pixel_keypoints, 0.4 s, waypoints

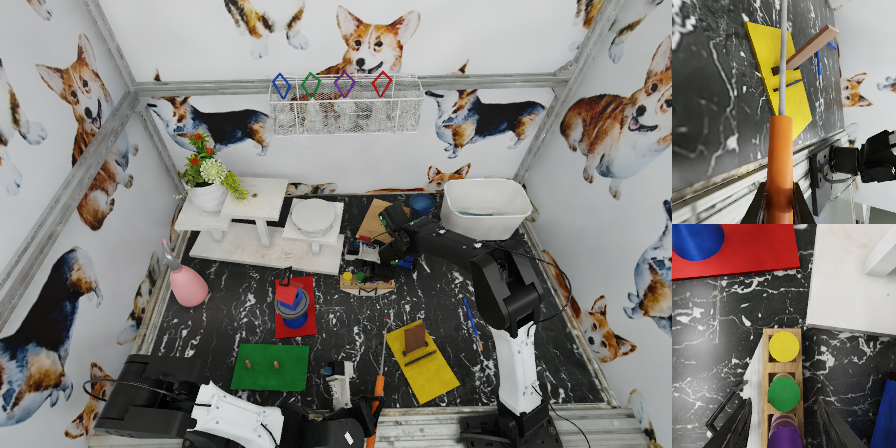R 81 135 964, -57 51 64, 1 -78 63, 47. L 88 382 737, 72 -7 69, 59 -46 -66, 16. Camera 884, -1 -65 -76

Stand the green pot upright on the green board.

R552549525525595518524562524 L501805500543764508537765493
